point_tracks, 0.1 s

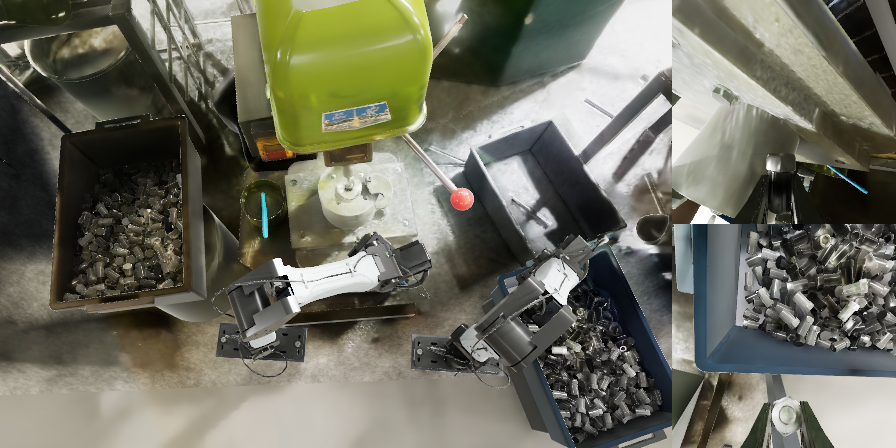R 481 179 1163, 23 41 88, 44 77 -47, 21. L 60 45 1127, -18 -33 92, -65 74 14, 17. Camera 1183, -3 -32 -95
0: (543.4, 283.4, 1.057)
1: (530.6, 291.3, 1.172)
2: (541.3, 305.7, 1.153)
10: (374.9, 264.6, 1.016)
11: (356.4, 249.3, 1.129)
12: (366.9, 237.6, 1.124)

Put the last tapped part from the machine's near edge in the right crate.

0: (577.8, 297.9, 1.056)
1: (561.3, 304.4, 1.171)
2: (569.4, 317.9, 1.155)
10: (409.2, 275.2, 1.039)
11: (388.5, 246.1, 1.140)
12: (401.4, 240.6, 1.137)
